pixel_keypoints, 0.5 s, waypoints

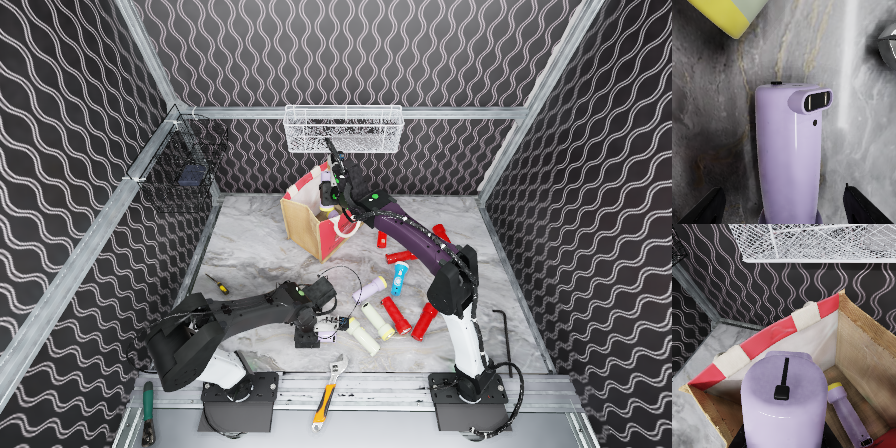R -29 -114 862, -44 -32 84, 90 -15 41, 35. L -67 325 835, 14 62 77, -3 78 -62, 76. Camera 891, 0 -63 -78

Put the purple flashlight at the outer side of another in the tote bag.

R506453535483438530488435512 L468642508474692503476638510
